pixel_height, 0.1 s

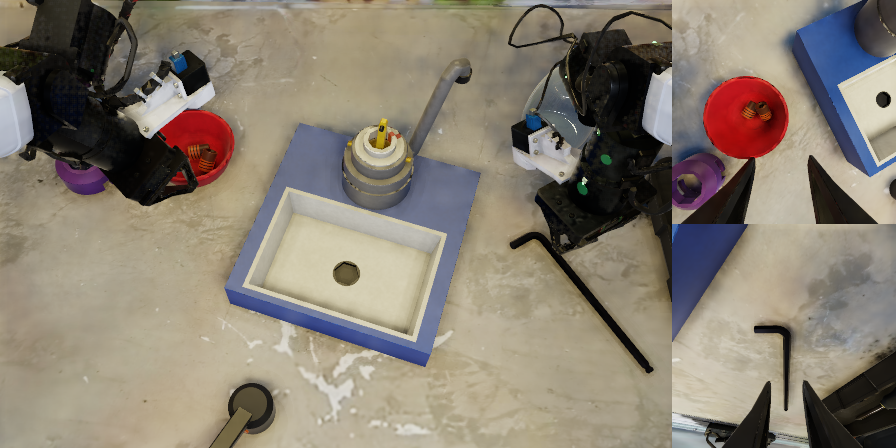R 264 636 329, 4 100 -7, 87 0 50, 31. L -180 608 399, 37 89 26, 68 -7 -73, 53. Camera 696, 0 88 48, 100 0 0

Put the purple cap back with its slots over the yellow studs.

R574238059500500500501 L155144114516506494501
